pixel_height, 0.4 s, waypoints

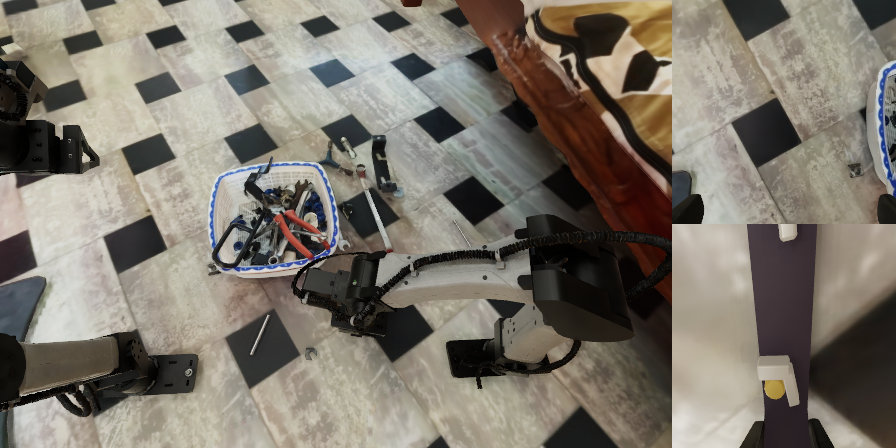R 63 691 159, 2 100 -1, 99 -2 -17, 23. L -415 399 336, -4 88 48, 100 0 8, 94. Camera 715, 2 87 50, 100 -3 0

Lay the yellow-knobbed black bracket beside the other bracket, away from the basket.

R358318078500499501477 L060161316
